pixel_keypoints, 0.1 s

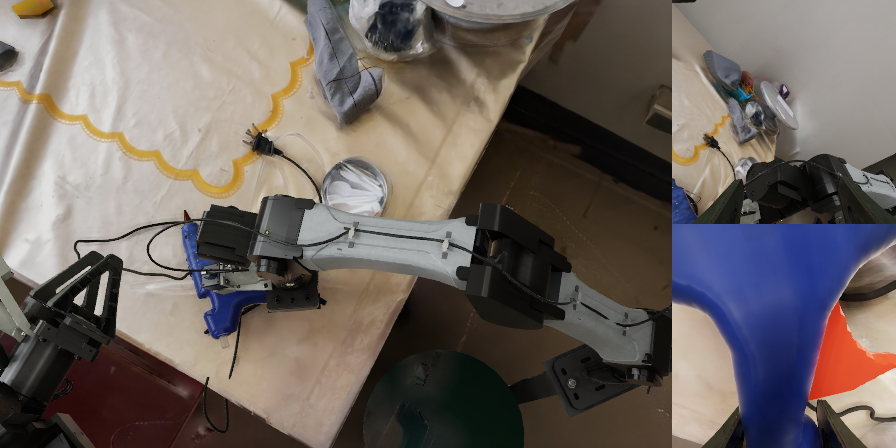R -56 84 1039, 1 31 95, -8 -95 31, 50. L -241 42 776, 46 -85 26, 52 2 -85, 70. Camera 1055, 0 -29 -96

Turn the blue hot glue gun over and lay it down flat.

R451562513459606519458579505 L205718508282567505260560511
